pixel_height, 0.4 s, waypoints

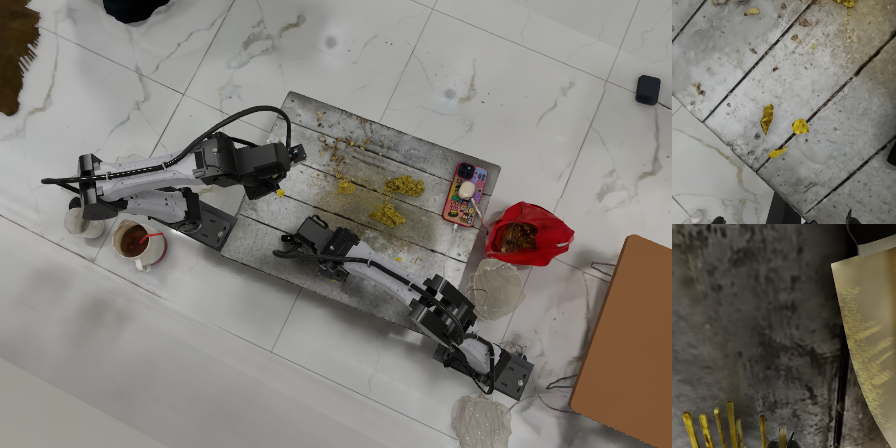R 8 1406 162, -1 100 0, 39 0 92, 2. L -146 1241 337, 25 95 19, 38 9 -92, 50. Camera 1428, 0 98 18, 100 0 0

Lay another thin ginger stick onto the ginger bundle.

R337263026501498500498 L269175187500500500501
